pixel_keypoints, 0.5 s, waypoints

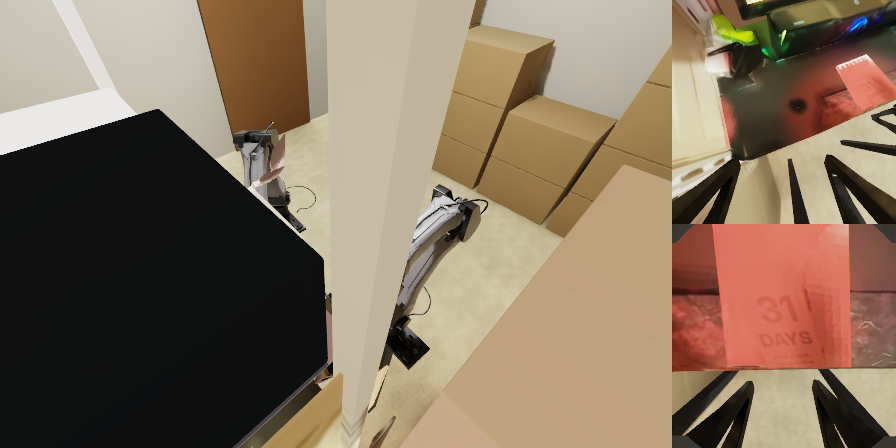R -220 220 887, -20 80 56, -67 -53 52, 65. L -51 279 647, -56 72 41, -37 -66 65, 90. Camera 1162, 0 -70 -71

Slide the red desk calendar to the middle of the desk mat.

R425572496431633493413601498 L508648500468666497485736504
